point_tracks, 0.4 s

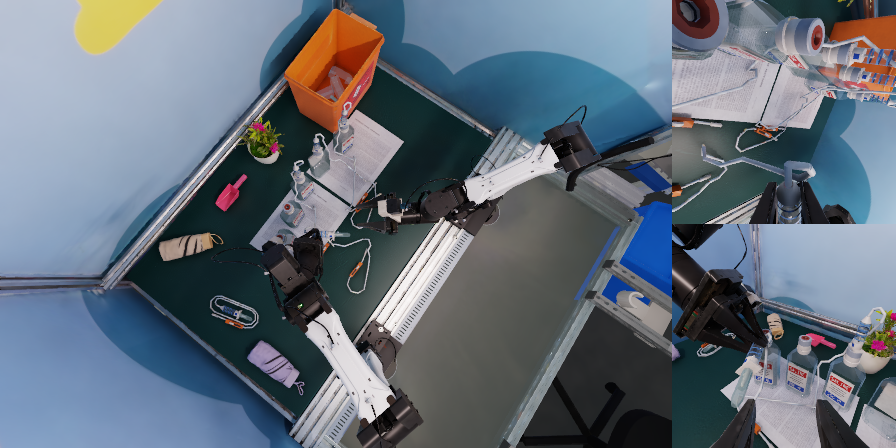R 64 -21 726, -99 5 10, -3 -99 16, 40. L -55 29 744, 15 -61 78, 1 -78 -62, 17. Camera 941, 0 -18 -98
0: (408.2, 213.3, 0.714)
1: (361.3, 227.4, 0.721)
2: (360.1, 204.6, 0.731)
10: (304.3, 268.4, 0.651)
11: (314.9, 229.5, 0.732)
12: (315.3, 240.3, 0.756)

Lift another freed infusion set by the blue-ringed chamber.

0: (397.2, 222.4, 0.715)
1: (350.8, 237.0, 0.710)
2: (349.2, 213.8, 0.720)
10: (301.1, 267.1, 0.625)
11: (308.5, 225.9, 0.704)
12: (309.3, 231.5, 0.718)
